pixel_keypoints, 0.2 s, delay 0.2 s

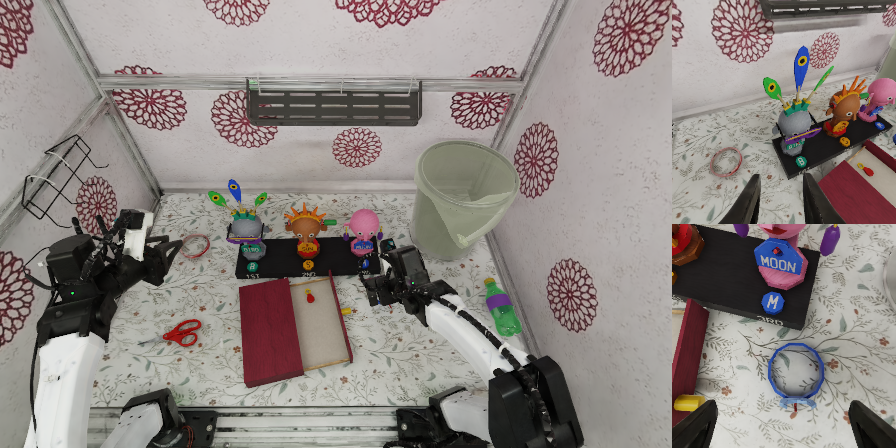R 133 153 878, -17 5 98, 96 -22 18, 95. L -352 41 719, 36 -45 82, 92 29 -24, 30. Camera 887, 1 -64 -77

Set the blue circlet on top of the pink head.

R571605535536611530574596527 L286577500346535499325522501
